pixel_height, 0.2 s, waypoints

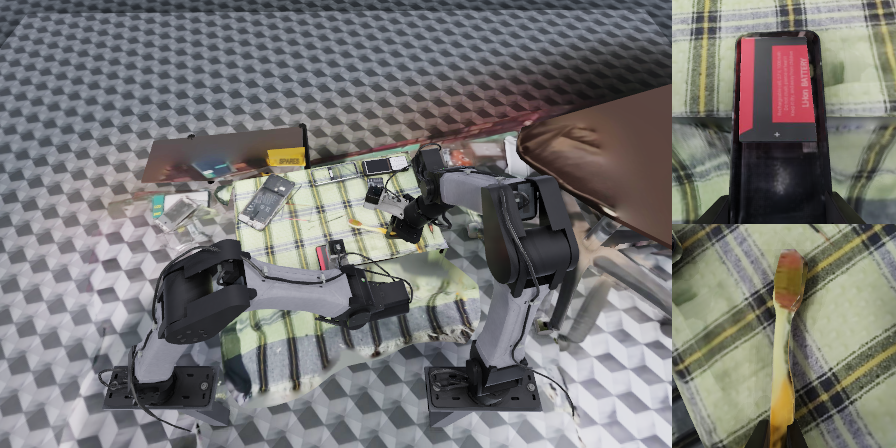R 109 822 494, -47 88 9, 34 8 94, 11. L -18 826 359, -18 78 60, 98 7 20, 53. Camera 846, -2 85 53, 100 2 0

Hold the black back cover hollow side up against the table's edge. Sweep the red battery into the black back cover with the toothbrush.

R392223032509514503489 L339272030501504493484
